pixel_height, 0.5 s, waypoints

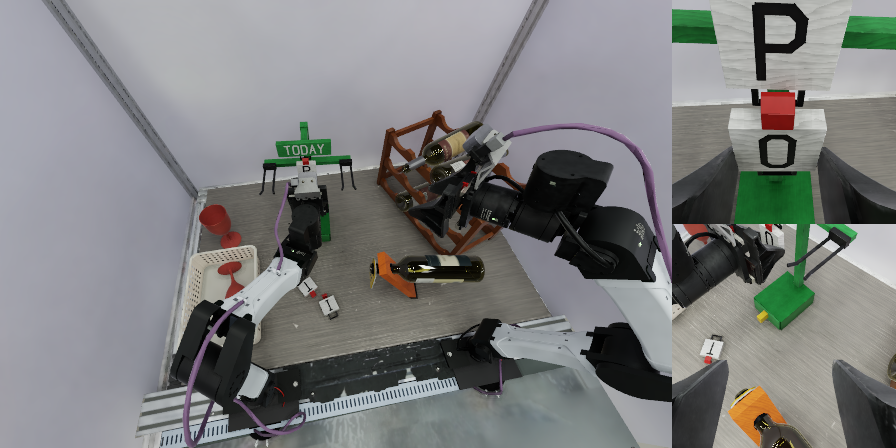R 167 382 303, -73 27 63, 65 0 76, 69. L -79 565 477, -8 -2 100, 100 -1 7, 50. Camera 824, 0 84 54, 100 1 0

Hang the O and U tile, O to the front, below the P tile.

R425198442500500500501 L310190256499501501489
